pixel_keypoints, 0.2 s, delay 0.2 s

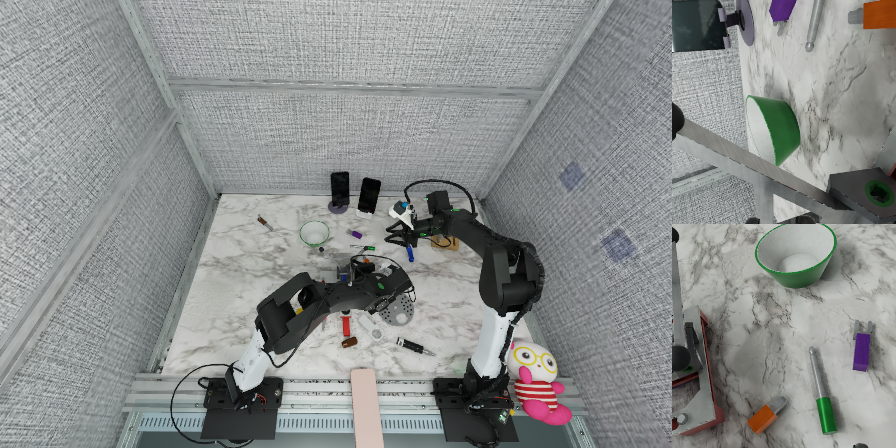R 178 36 930, -84 19 51, 28 -64 72, 40. L 57 131 892, -32 -40 86, 2 90 43, 16. Camera 882, 2 -62 -79

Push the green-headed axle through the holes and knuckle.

R587513531552534534555511535 L535595490518566487519556491
